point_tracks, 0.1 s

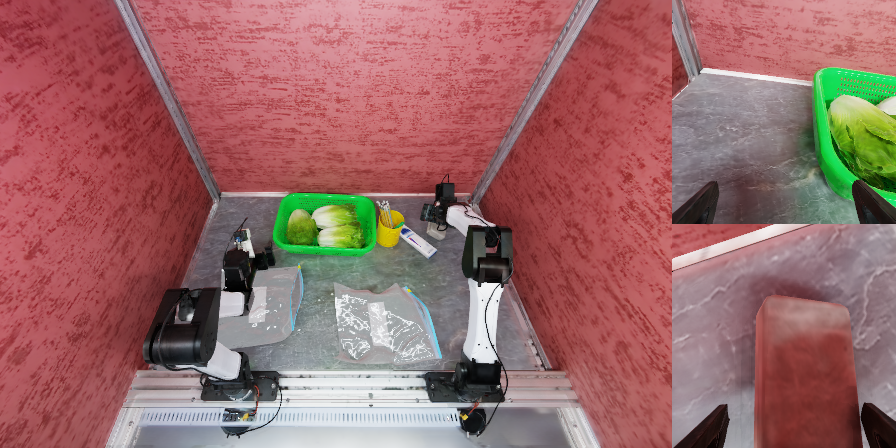R 409 -26 1097, 22 7 97, 94 26 -23, 88. L -269 74 911, -2 -56 83, 99 -11 -5, 93. Camera 882, 1 -63 -78
0: (442.0, 214.7, 0.980)
1: (423.7, 214.3, 1.109)
2: (451.0, 221.1, 1.084)
10: (247.0, 271.0, 0.812)
11: (272.5, 244.1, 0.909)
12: (239.6, 247.8, 0.914)

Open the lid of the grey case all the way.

0: (441.7, 215.2, 0.978)
1: (423.4, 215.0, 1.107)
2: (450.5, 221.8, 1.083)
